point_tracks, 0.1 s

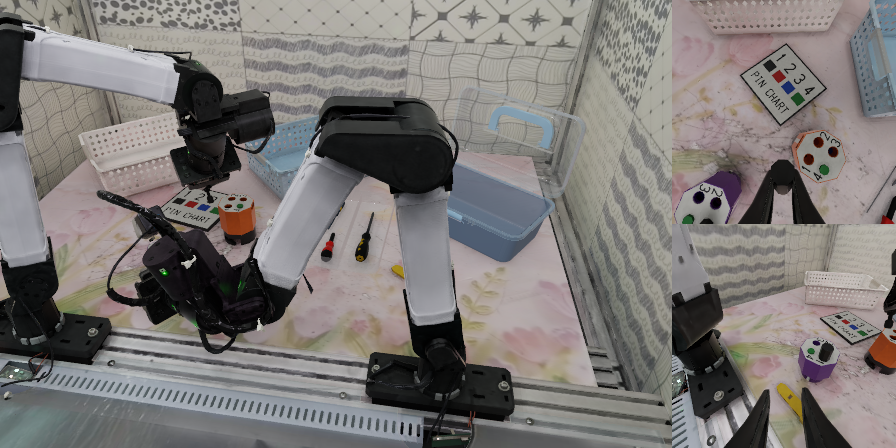R -265 69 771, -64 -19 74, 74 -42 53, 28. L -234 -76 935, -24 35 90, 88 -31 35, 16. Camera 638, 0 -81 -59
0: (191.9, 294.8, 0.682)
1: (140.8, 278.5, 0.758)
2: (170.7, 263.5, 0.784)
10: (206.4, 149.3, 0.827)
11: (214.9, 178.7, 0.942)
12: (195.5, 184.3, 0.929)

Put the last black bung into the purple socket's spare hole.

0: (192.0, 294.9, 0.682)
1: (140.9, 278.7, 0.758)
2: (170.9, 263.5, 0.784)
10: (221.0, 150.9, 0.818)
11: (221.7, 172.8, 0.933)
12: (210.4, 175.3, 0.927)
